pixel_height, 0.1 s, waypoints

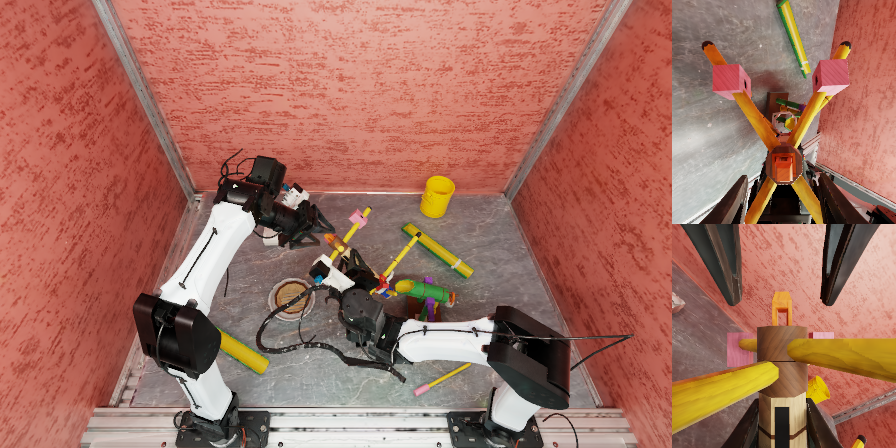R 39 656 435, -8 3 100, 65 -76 8, 28. L -25 605 460, 74 66 12, 66 -75 8, 50. Camera 883, 1 77 63, 100 -1 0

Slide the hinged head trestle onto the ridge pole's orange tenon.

R351257227500500501472 L320236285500501499501
